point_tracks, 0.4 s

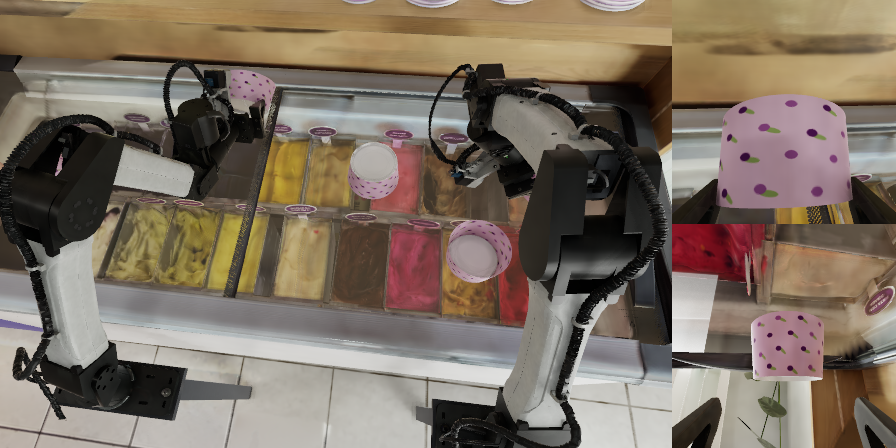R 361 -103 721, 71 25 66, -5 -91 40, 94. L -199 -254 824, 22 -75 62, 98 14 -17, 88. Camera 730, -5 -40 -91
0: (504.0, 143.3, 0.641)
1: (539.5, 195.7, 0.698)
2: (523.9, 142.7, 0.743)
10: (218.5, 138.2, 0.749)
11: (265.6, 105.5, 0.814)
12: (217.9, 101.3, 0.833)

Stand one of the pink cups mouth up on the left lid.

0: (504.0, 143.2, 0.641)
1: (539.6, 195.7, 0.698)
2: (523.8, 142.7, 0.743)
10: (217.0, 150.5, 0.768)
11: (258.2, 112.6, 0.831)
12: (210.2, 109.6, 0.842)
